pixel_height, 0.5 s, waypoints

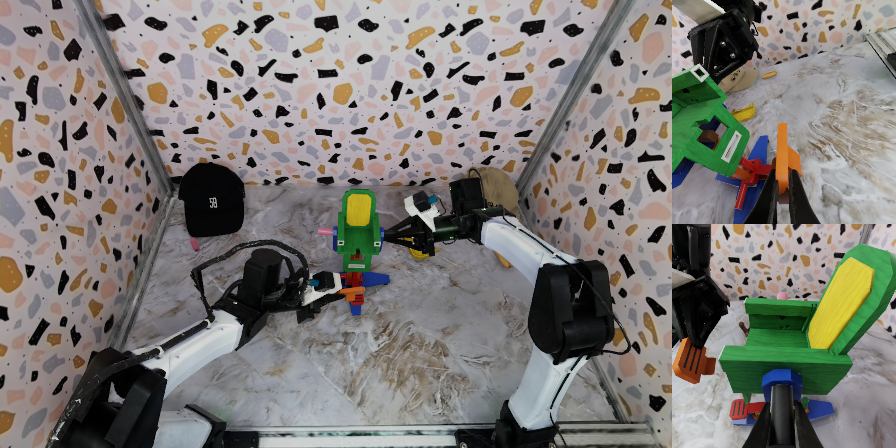R 145 651 528, -96 26 2, 2 0 100, 13. L 22 689 399, 91 32 27, 18 29 -94, 8. Camera 867, 2 76 65, 100 -3 0

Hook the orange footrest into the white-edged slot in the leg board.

R392235216500500500487 L347283182536521494492
